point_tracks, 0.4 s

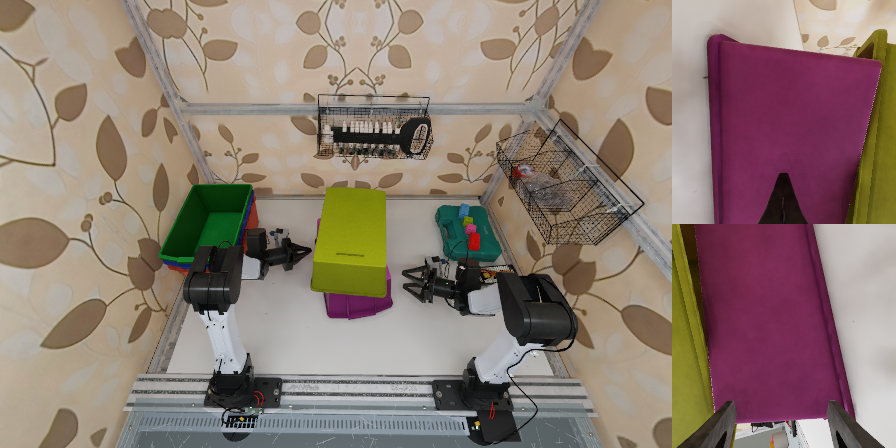R 224 179 904, -90 -13 42, 19 73 65, 65. L -96 91 977, 88 -14 45, 22 -72 -66, 0. Camera 888, -1 -65 -76
0: (446.2, 288.8, 0.854)
1: (405.8, 271.7, 0.876)
2: (406.7, 287.9, 0.932)
10: (273.9, 257.2, 0.923)
11: (308.6, 248.6, 0.970)
12: (307.7, 252.4, 0.983)

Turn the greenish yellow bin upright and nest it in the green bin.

0: (433.3, 272.2, 0.827)
1: (404.5, 236.1, 0.840)
2: (396.9, 258.4, 0.925)
10: (268.3, 241.3, 0.850)
11: (307.5, 235.1, 0.886)
12: (306.7, 239.4, 0.899)
